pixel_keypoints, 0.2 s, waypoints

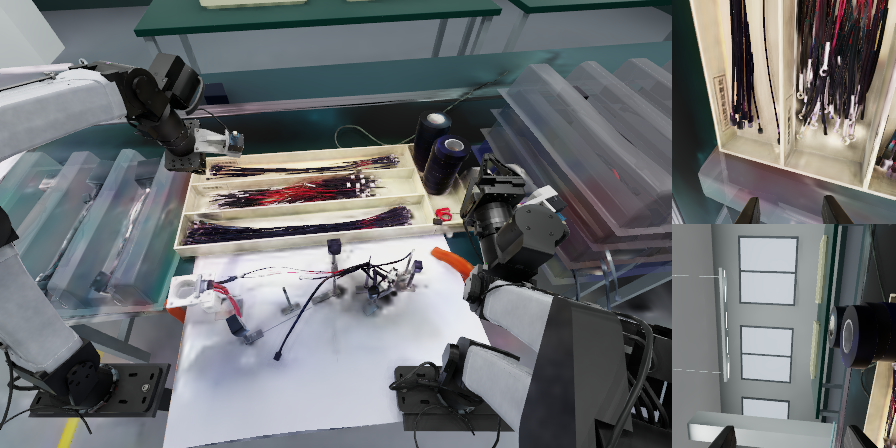R 270 -97 537, 6 -86 51, 3 51 86, 62. L -304 -135 652, -5 24 97, 10 97 -24, 37. Camera 607, 0 -59 -81

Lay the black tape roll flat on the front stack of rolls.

R655511521648410542631459536 L340368500366430499366392501
